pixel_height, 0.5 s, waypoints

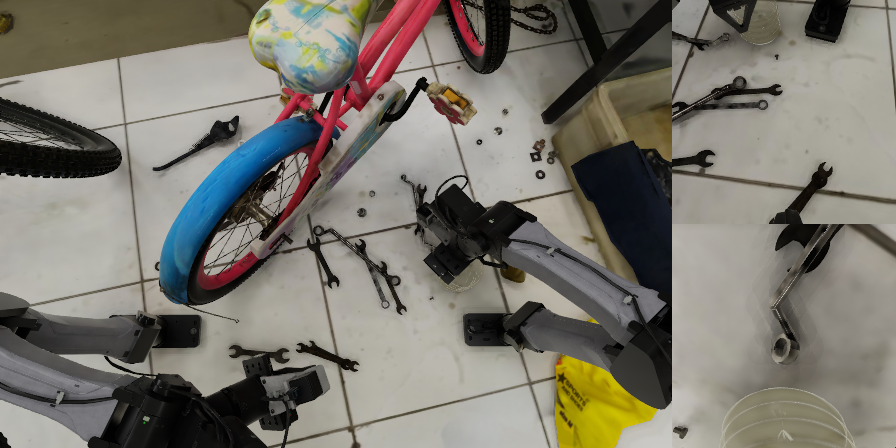R 255 807 110, 2 100 -3, 74 1 67, 91. L -37 631 -99, 73 63 27, 34 1 -94, 0. Camera 874, 1 98 21, 100 -1 0

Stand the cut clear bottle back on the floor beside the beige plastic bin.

R448255047504502501501
